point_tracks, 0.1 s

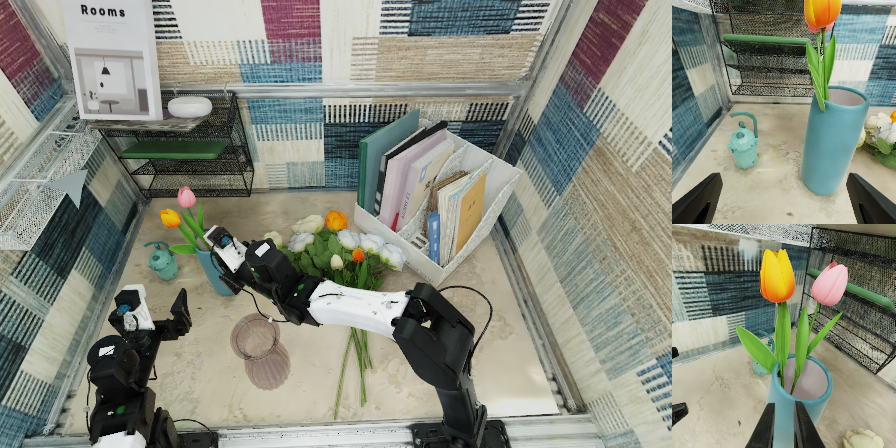R -251 61 764, -80 -34 49, 56 -71 43, 16. L -375 153 761, -5 -71 70, 100 -4 3, 92. Camera 886, 0 -63 -78
0: (257.9, 275.1, 0.705)
1: (212.9, 258.7, 0.756)
2: (224.8, 246.1, 0.772)
10: (141.6, 349.7, 0.677)
11: (186.9, 294.6, 0.763)
12: (133.5, 297.0, 0.760)

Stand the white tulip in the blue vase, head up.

0: (267.4, 270.9, 0.683)
1: (225.2, 256.4, 0.747)
2: (238.2, 245.0, 0.765)
10: (141.5, 349.7, 0.677)
11: (186.9, 294.6, 0.763)
12: (133.5, 297.0, 0.760)
